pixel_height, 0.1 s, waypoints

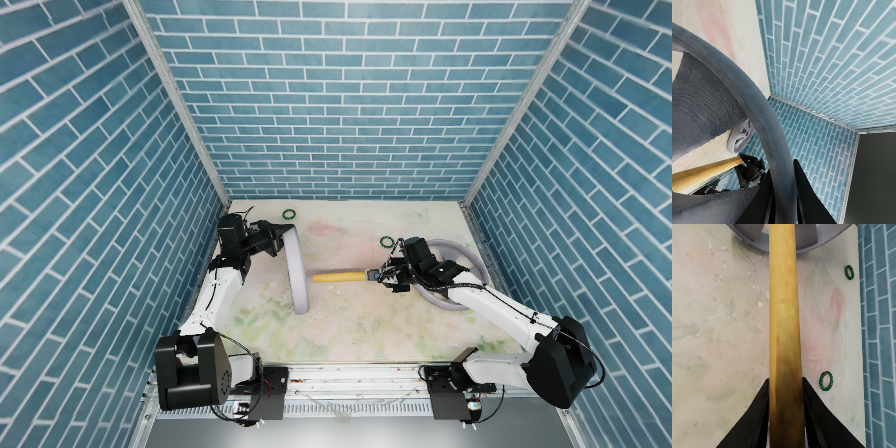R 158 730 383, -52 77 37, -5 -46 89, 29. L -133 610 478, 74 22 63, -8 -90 42, 16. Camera 879, 1 77 63, 100 -1 0

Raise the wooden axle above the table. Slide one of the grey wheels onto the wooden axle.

R379270169506500505471 L294228289507509496484
